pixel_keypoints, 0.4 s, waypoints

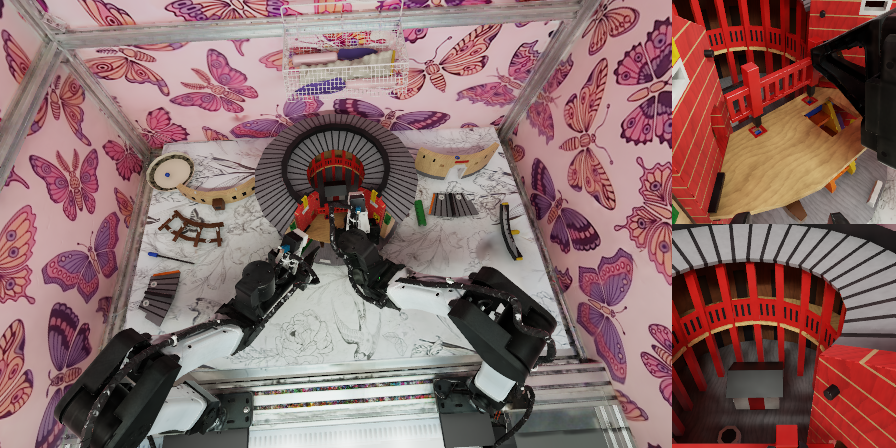R 42 -34 818, -7 -75 66, 100 -8 2, 8. L -61 53 787, 55 -60 59, 83 51 -25, 33. Camera 869, -1 -44 -90

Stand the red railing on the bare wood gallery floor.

R523539502512481503521480503 L441587500484543499464524501
